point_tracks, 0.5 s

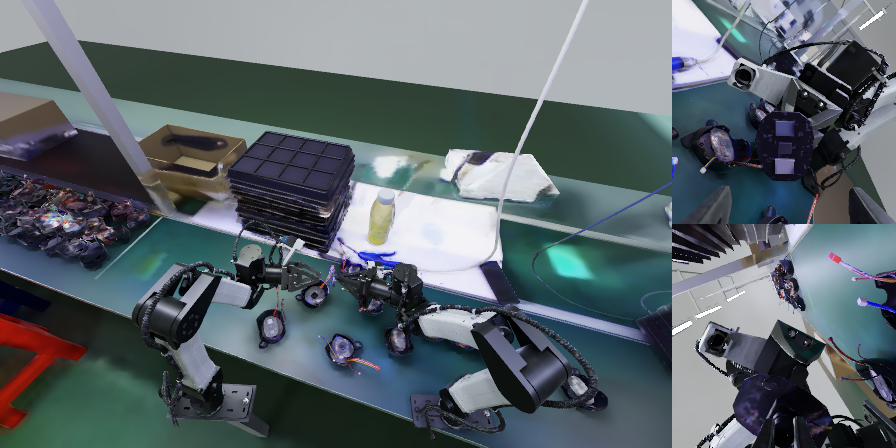R 20 157 756, -91 -21 36, -2 89 46, 11. L -57 152 755, 100 6 -3, -3 0 -100, 66. Camera 831, 2 -68 -73
0: (383.9, 291.5, 0.712)
1: (343.3, 274.5, 0.749)
2: (342.9, 283.0, 0.763)
10: (274.5, 274.2, 0.758)
11: (314.4, 280.1, 0.713)
12: (317.4, 274.1, 0.798)

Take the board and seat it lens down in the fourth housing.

0: (383.9, 291.4, 0.712)
1: (343.2, 275.9, 0.751)
2: (343.0, 281.5, 0.760)
10: (283.8, 274.1, 0.760)
11: (324.6, 279.6, 0.716)
12: (326.2, 273.5, 0.801)
